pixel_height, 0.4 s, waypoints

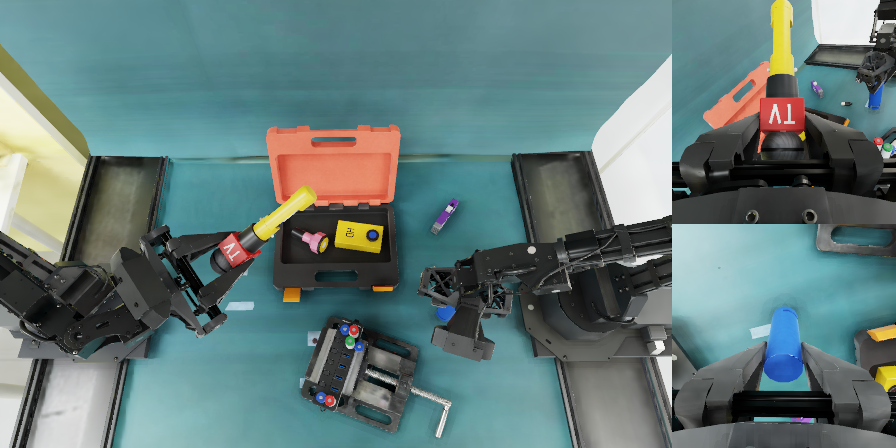R 208 783 200, -1 100 1, -96 -1 28, 32. L -148 552 219, 75 23 62, 57 26 -78, 40. Camera 873, -2 91 42, 100 2 0

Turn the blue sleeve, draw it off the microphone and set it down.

R454304083500500499468 L238250321500500500460
